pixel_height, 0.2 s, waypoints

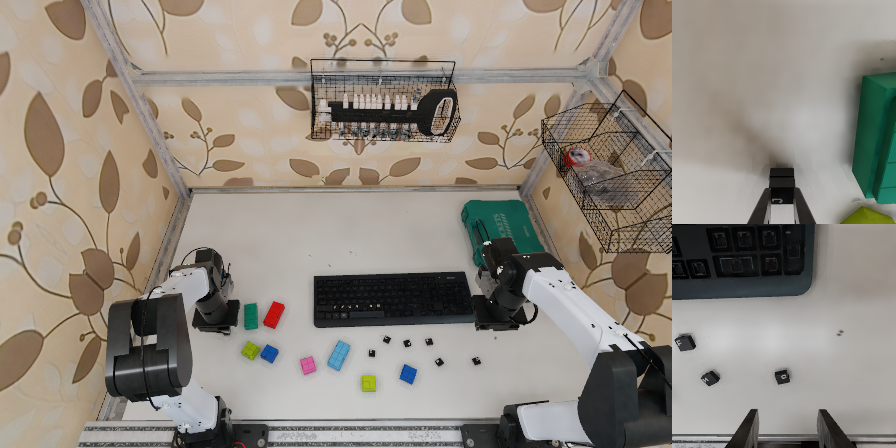R 336 802 342, -1 100 -1, 100 1 -1, 36. L -290 879 372, 0 100 -2, 100 0 4, 14. Camera 905, -1 78 63, 100 1 0

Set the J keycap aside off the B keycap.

R486326103500500500501 L222323059500500500486
